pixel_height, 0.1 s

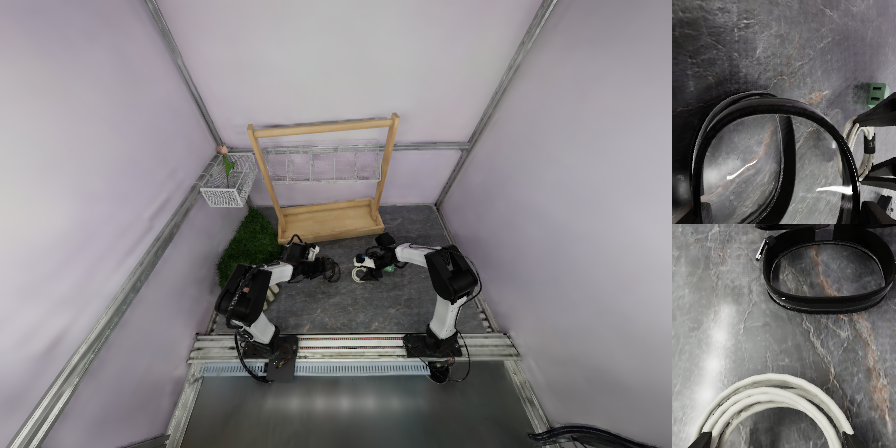R 106 843 392, -73 68 -12, -9 8 99, 61. L -51 829 406, 73 63 25, 66 -75 -1, 71. Camera 884, -1 78 63, 100 1 0

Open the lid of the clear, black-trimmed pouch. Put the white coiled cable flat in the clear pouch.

R357269065507511505493 L330272052495508462493
